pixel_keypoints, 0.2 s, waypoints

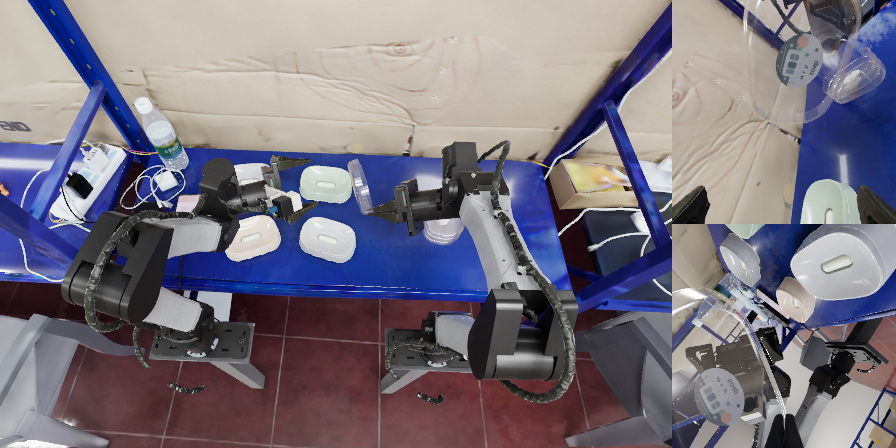R 75 -25 760, -87 9 49, 19 97 16, 3. L -58 -85 803, 94 -25 23, 14 90 40, 93. Camera 848, 2 -48 -88

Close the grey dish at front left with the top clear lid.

R590474497529472483529485481 L422451498482471494475397480
